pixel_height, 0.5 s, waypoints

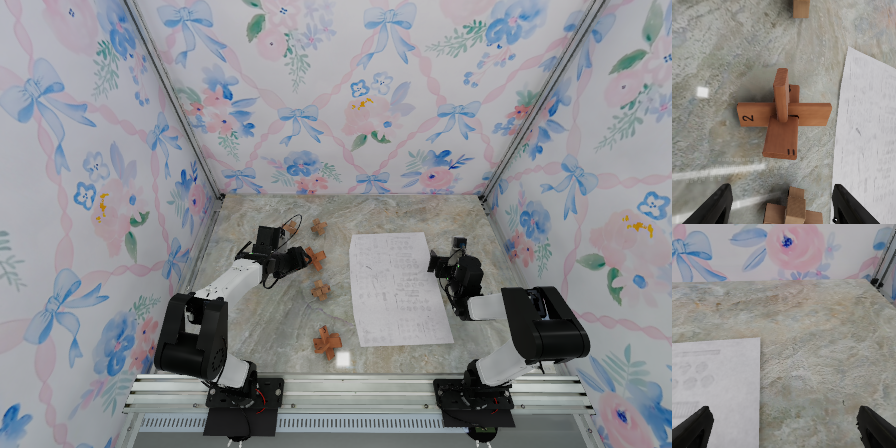R 377 794 518, 8 34 94, 100 -2 -8, 93. L -110 785 476, 47 75 46, 82 -56 8, 64. Camera 879, 0 78 63, 100 -1 0

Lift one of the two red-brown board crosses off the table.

L310263051509503495499
